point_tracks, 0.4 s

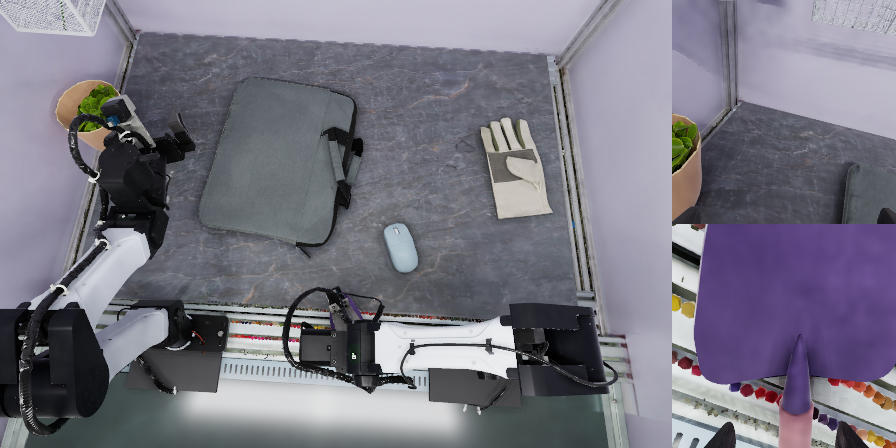R 37 247 789, -3 28 96, 92 -38 14, 53. L -347 -200 739, -16 -87 46, 98 -21 -5, 93. Camera 846, 1 -31 -95
0: (359.3, 347.7, 0.674)
1: (337.9, 353.9, 0.784)
2: (370.7, 338.6, 0.794)
10: (149.3, 169.3, 0.683)
11: (181.7, 111.7, 0.736)
12: (124.7, 125.0, 0.741)

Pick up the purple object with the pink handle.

0: (360.5, 346.6, 0.682)
1: (339.5, 351.4, 0.794)
2: (371.7, 336.5, 0.802)
10: (149.3, 169.3, 0.683)
11: (181.6, 111.6, 0.736)
12: (124.7, 124.9, 0.741)
